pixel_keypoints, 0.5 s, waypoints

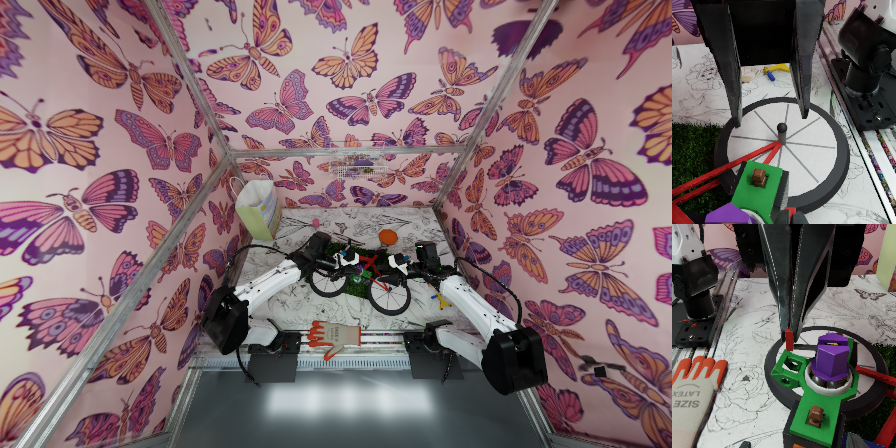R 166 189 712, -96 15 21, 2 -77 64, 42. L 77 182 705, 92 34 19, -15 76 -63, 3. Camera 883, -2 -64 -77

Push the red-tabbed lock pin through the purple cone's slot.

R577570500545588495542561505 L491557504520574509521569499
